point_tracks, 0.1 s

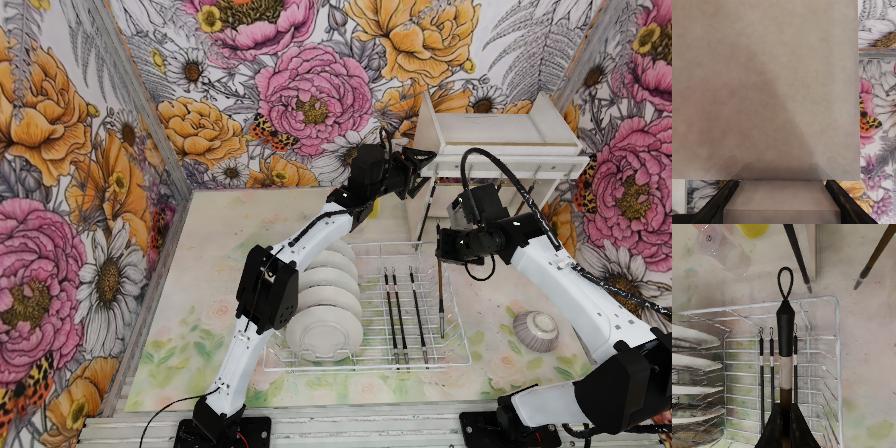R 242 67 801, -26 22 94, 96 18 22, 6. L 219 -138 817, 89 -34 30, 0 -66 -75, 59. Camera 868, -1 -65 -76
0: (473.4, 244.2, 0.688)
1: (435.5, 251.8, 0.798)
2: (445.6, 253.7, 0.803)
10: (385.7, 181.4, 0.781)
11: (432.2, 152.2, 0.787)
12: (425.3, 178.5, 0.847)

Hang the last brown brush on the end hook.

0: (490.0, 243.9, 0.669)
1: (452.8, 248.1, 0.784)
2: (460.9, 249.0, 0.787)
10: (385.8, 181.3, 0.781)
11: (431.6, 154.3, 0.792)
12: (425.9, 176.5, 0.843)
